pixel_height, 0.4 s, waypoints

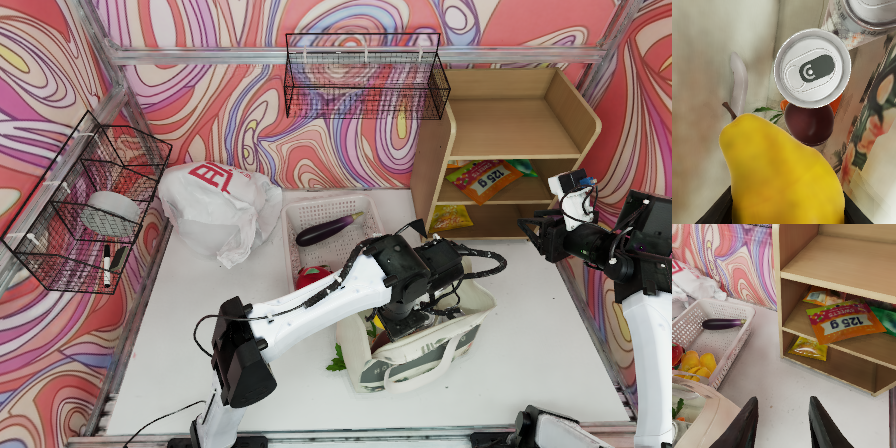R 360 533 458, -39 43 81, 90 1 43, 34. L 99 675 334, 2 98 22, 46 19 -87, 54. Camera 872, -1 76 65, 100 1 0

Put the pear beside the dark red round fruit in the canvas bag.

R532220339500500500501 L377326158502497517488
